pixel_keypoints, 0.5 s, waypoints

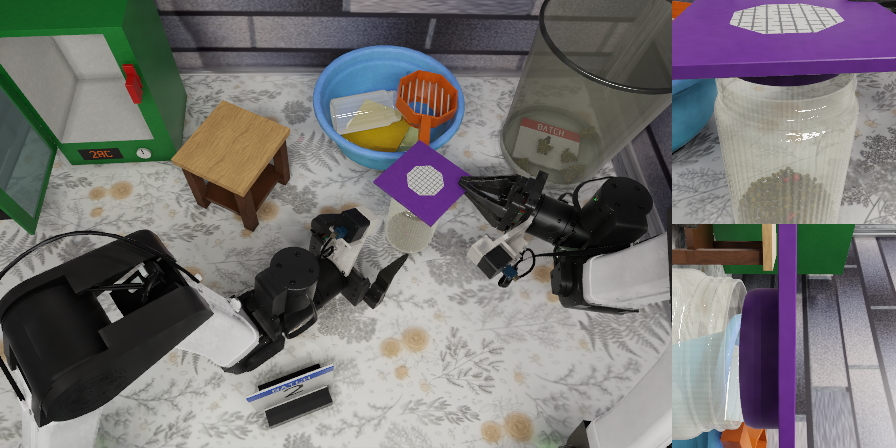R 186 -55 673, -88 -42 23, 1 -49 -87, 5. L 60 22 700, 72 -50 49, 68 64 -35, 93. Camera 709, 2 -49 -87

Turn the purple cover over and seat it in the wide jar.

R712499499628451497632439504 L481590500570562499513484501
